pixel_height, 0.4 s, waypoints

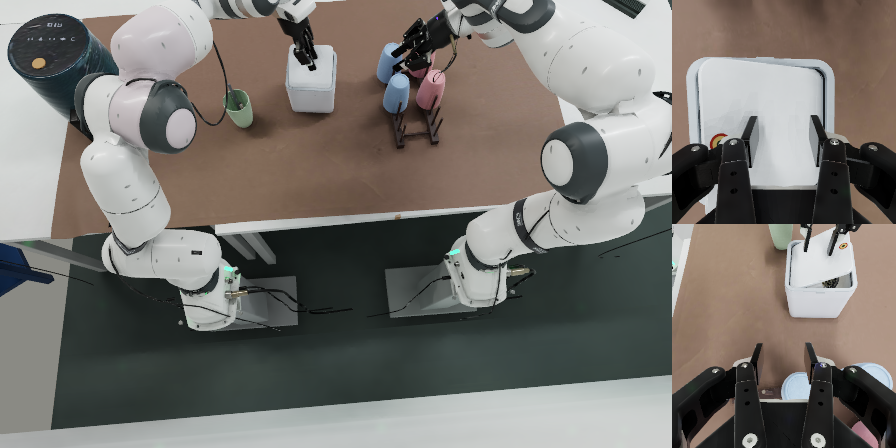R 154 856 707, -70 71 -6, -1 7 100, 43. L -74 926 764, 30 93 -19, -6 -18 -98, 44. Camera 1098, -1 96 29, 100 1 0

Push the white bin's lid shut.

R397061242500500500501 L313063144500499504501
